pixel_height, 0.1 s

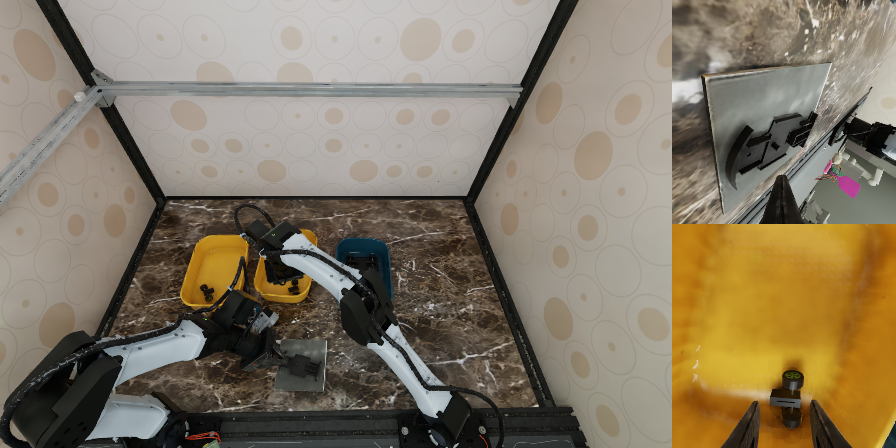R -121 806 491, 3 96 26, 97 -9 23, 36. L -115 824 263, 74 67 -11, 67 -72 16, 0. Camera 866, 1 76 65, 100 -2 0

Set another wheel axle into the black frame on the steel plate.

R291273067503503499499
